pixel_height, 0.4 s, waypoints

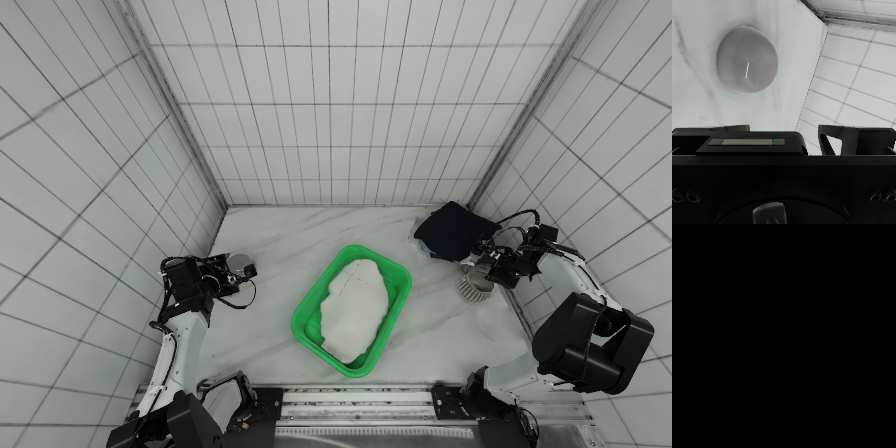R 505 693 387, -3 93 36, -61 27 -75, 44. L -322 637 377, 6 56 83, -26 -79 55, 74. Camera 800, 0 76 65, 100 0 0

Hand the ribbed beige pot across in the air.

R485274075500501500499 L231267163500500500501
